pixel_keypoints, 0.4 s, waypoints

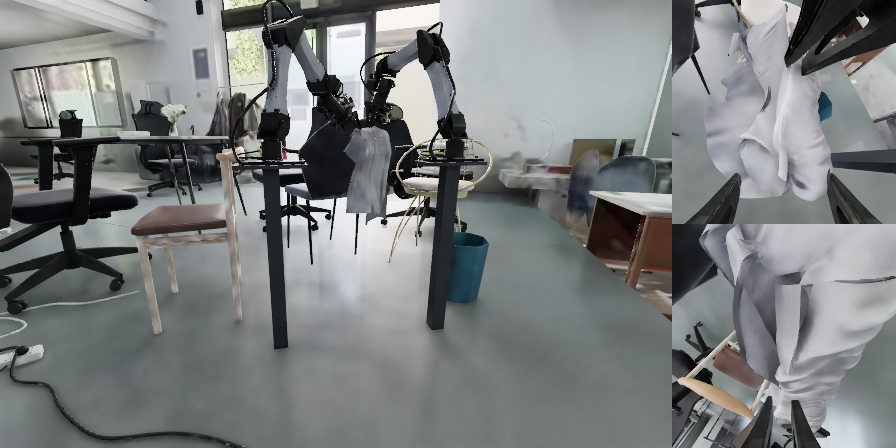R 148 -439 1388, -36 90 27, 70 44 -56, 13. L 71 -396 1322, 64 51 58, 72 -13 -68, 67. Camera 745, 0 -96 -27

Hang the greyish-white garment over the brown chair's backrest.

R543311497530350493534352498 L499330500526354497508366503
